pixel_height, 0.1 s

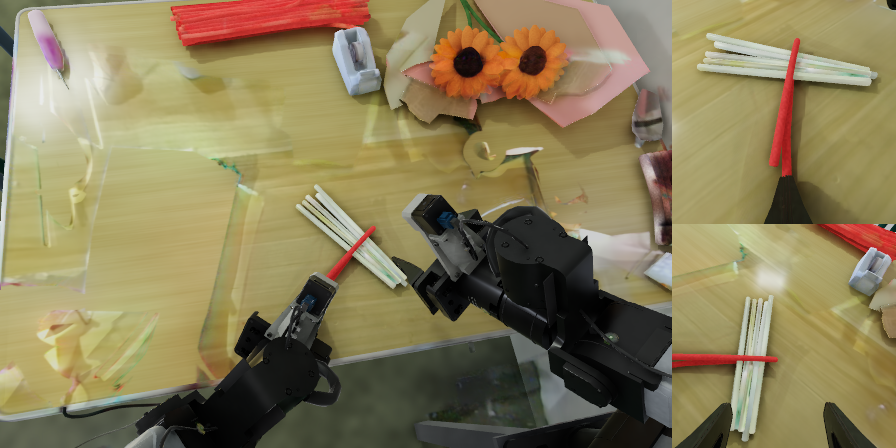R 148 537 188, -51 62 60, 66 -17 73, 66. L 18 608 113, 40 60 70, 86 3 -51, 1. Camera 621, 8 93 36, 100 -9 0

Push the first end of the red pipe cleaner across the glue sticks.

R457252109504494504526 L311305037483499507499
